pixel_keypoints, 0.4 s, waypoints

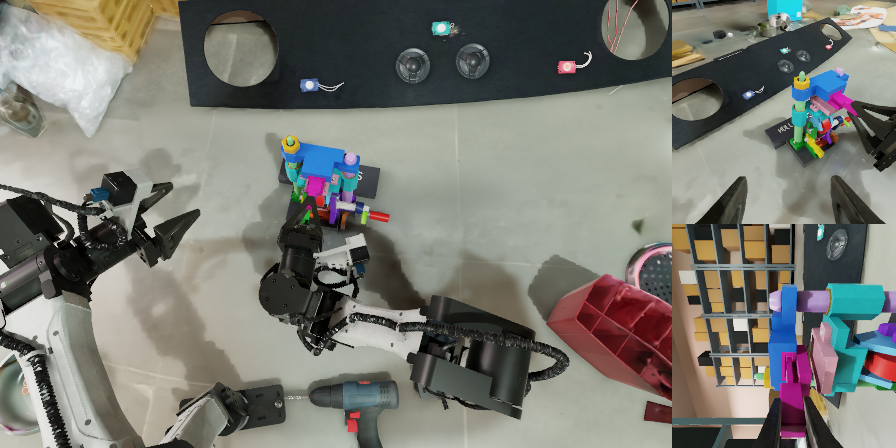R -44 -33 652, 18 -93 31, 0 31 95, 15. L -237 -33 572, 64 -55 54, 73 66 -20, 59. Camera 829, 0 -31 -95

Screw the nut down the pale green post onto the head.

R463561504479457515481464492 L267536500362495499327441501
